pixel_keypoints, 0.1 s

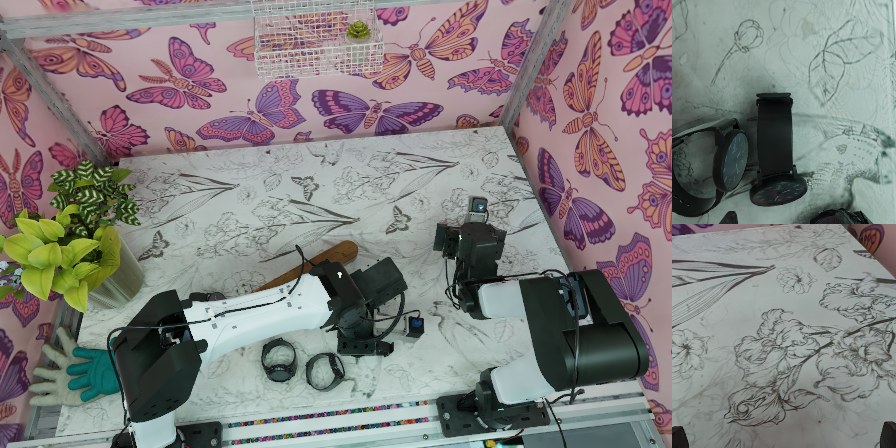R 293 5 911, 21 -53 82, 98 12 -17, 92. L 59 223 780, 26 55 80, -8 83 -55, 43. Camera 865, -2 -54 -84

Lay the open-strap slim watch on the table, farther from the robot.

R633551500 L525643521538701518539649520
